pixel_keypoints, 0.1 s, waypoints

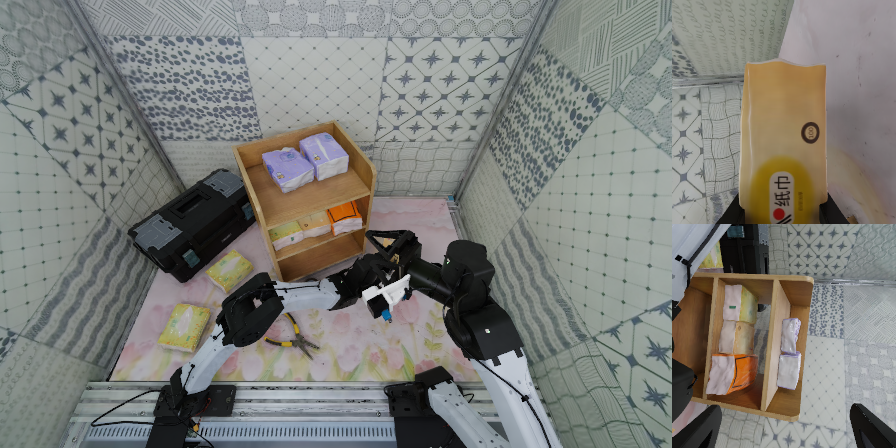R 79 57 586, -76 -37 54, -16 -69 -70, 90. L 178 118 897, 66 -31 68, -24 78 58, 37. Camera 881, 0 -63 -78

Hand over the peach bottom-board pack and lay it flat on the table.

R589583518538570519534516521 L531589556549568545551563570
